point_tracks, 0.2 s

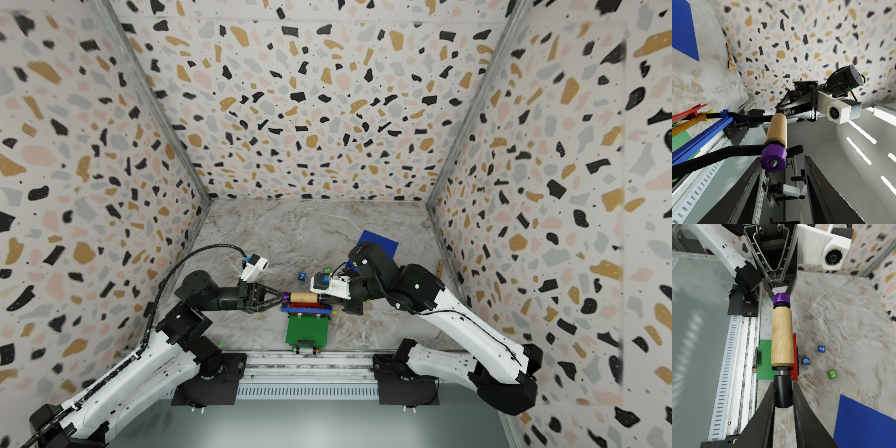R -21 190 607, -74 35 57, 2 -83 55, 18. L -142 186 598, 100 -1 5, 4 -47 -88, 43. Camera 872, 4 -64 -76
0: (365.7, 288.3, 0.539)
1: (327.6, 305.0, 0.597)
2: (328.2, 290.3, 0.617)
10: (232.2, 298.5, 0.592)
11: (278.0, 294.7, 0.570)
12: (282.3, 299.4, 0.626)

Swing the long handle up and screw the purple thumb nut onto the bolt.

0: (365.7, 288.3, 0.539)
1: (327.7, 301.4, 0.601)
2: (328.0, 293.6, 0.612)
10: (233.1, 298.2, 0.595)
11: (279.0, 295.1, 0.576)
12: (282.7, 299.7, 0.628)
